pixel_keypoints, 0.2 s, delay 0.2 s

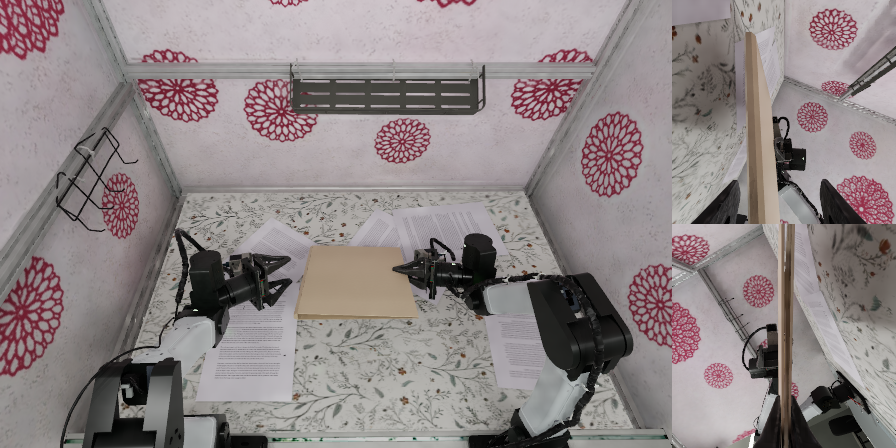R 144 110 885, -97 -5 22, 3 93 36, 6. L -112 105 843, 79 -28 55, 0 -89 -45, 58. Camera 883, 0 -64 -77

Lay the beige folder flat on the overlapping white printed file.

R614563491561548486561558486 L401597494450543485452590492
